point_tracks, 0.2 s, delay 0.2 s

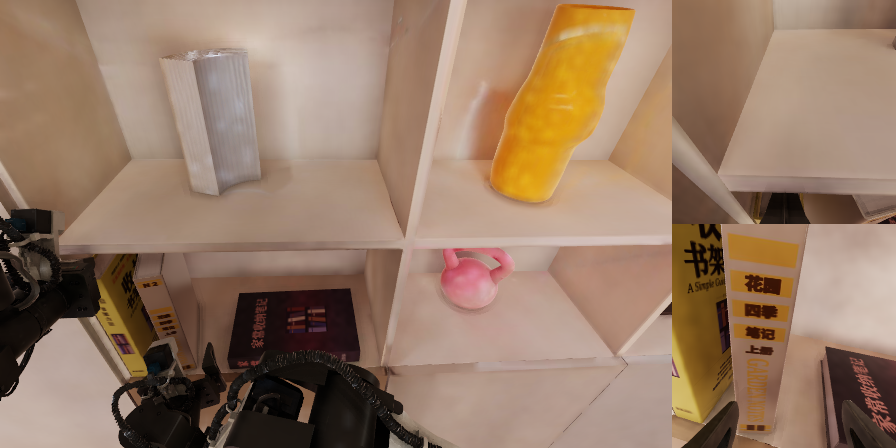R -265 236 614, -24 -52 82, 96 -24 13, 74. L -372 61 514, -10 -36 93, 100 -3 9, 0. Camera 663, 3 -80 -60
0: (179.4, 423.1, 0.516)
1: (160.8, 363.9, 0.608)
2: (214.5, 348.6, 0.621)
10: (27.9, 313.3, 0.402)
11: (94.0, 264.4, 0.515)
12: (79.7, 264.9, 0.513)

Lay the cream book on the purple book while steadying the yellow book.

0: (165.3, 430.6, 0.512)
1: (144.5, 366.3, 0.595)
2: (201.8, 354.7, 0.617)
10: (27.8, 315.2, 0.401)
11: (94.0, 265.8, 0.513)
12: (79.7, 266.3, 0.512)
